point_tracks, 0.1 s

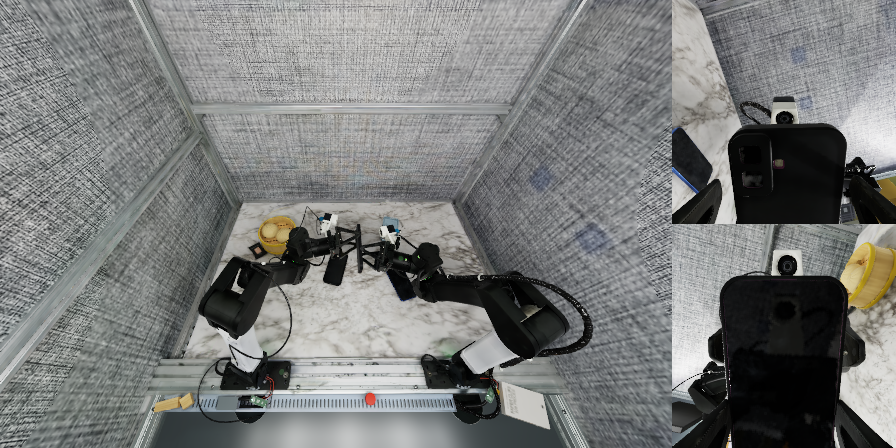R 86 91 679, -97 -22 11, 0 44 90, 74. L 63 53 699, 98 -19 7, -2 -45 -89, 93. Camera 795, 0 -64 -77
0: (400.5, 261.5, 0.666)
1: (364.6, 247.4, 0.637)
2: (361.3, 256.9, 0.722)
10: (319.2, 247.5, 0.691)
11: (356.3, 233.3, 0.649)
12: (354.3, 246.4, 0.750)

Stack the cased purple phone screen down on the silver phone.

0: (400.5, 261.6, 0.666)
1: (364.1, 248.7, 0.647)
2: (361.6, 255.9, 0.712)
10: (318.9, 248.0, 0.691)
11: (356.0, 233.8, 0.648)
12: (354.0, 247.1, 0.750)
